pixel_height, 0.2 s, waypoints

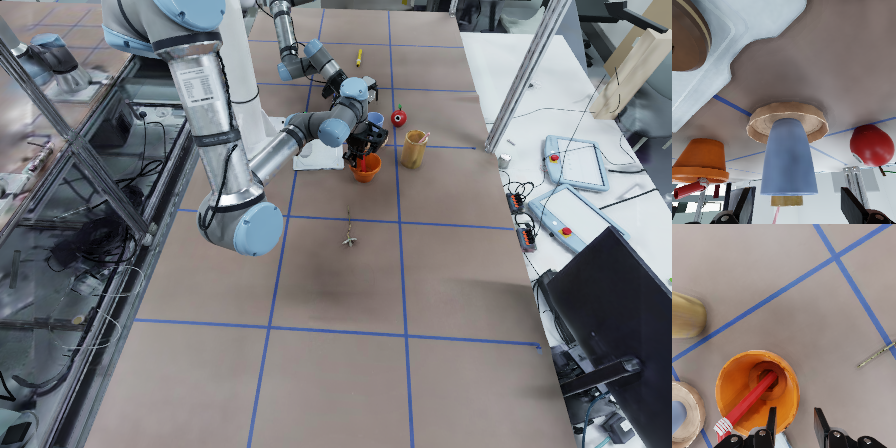R 74 874 880, 8 99 12, -55 14 -82, 40. L 104 891 1185, 64 53 -55, 66 -1 76, 88. Camera 1006, 0 82 57, 100 0 0

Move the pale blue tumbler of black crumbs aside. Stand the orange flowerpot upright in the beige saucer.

R357160132500500500501 L362111111500500500500
